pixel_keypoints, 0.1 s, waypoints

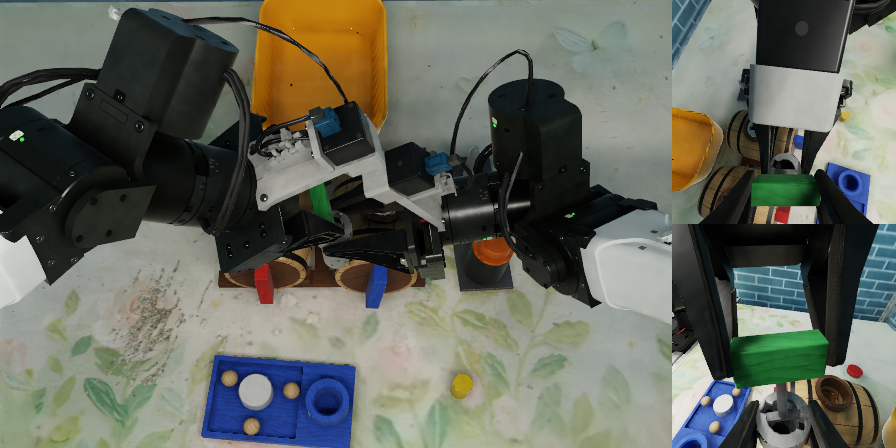R 0 4 614, -98 15 15, -9 -93 35, 35. L -11 -13 562, 69 11 72, 22 91 -35, 44. Camera 730, 0 -46 -89

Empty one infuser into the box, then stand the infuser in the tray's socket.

R640478501504521514503490494 L364391507484500501488466473
